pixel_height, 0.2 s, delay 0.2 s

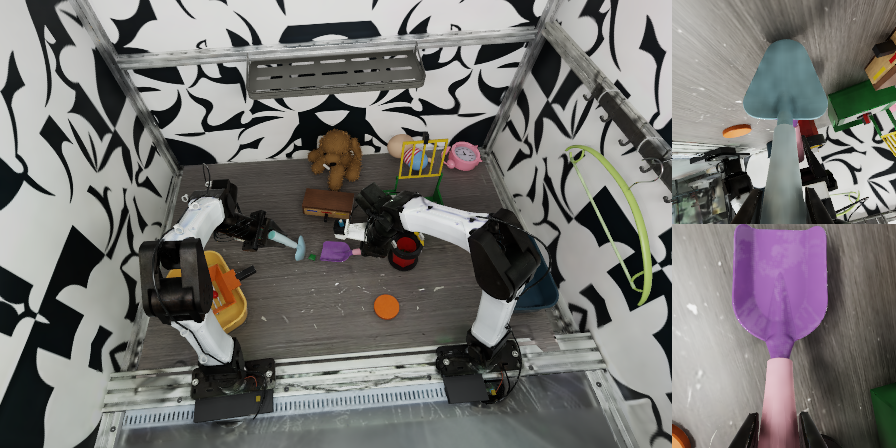R 68 852 485, -29 95 11, 18 -6 98, 23. L -161 794 484, 74 67 8, 17 -29 94, 23. Camera 940, -2 83 56, 100 2 0

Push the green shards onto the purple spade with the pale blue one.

R364255067496499501477 L281240145500500500477
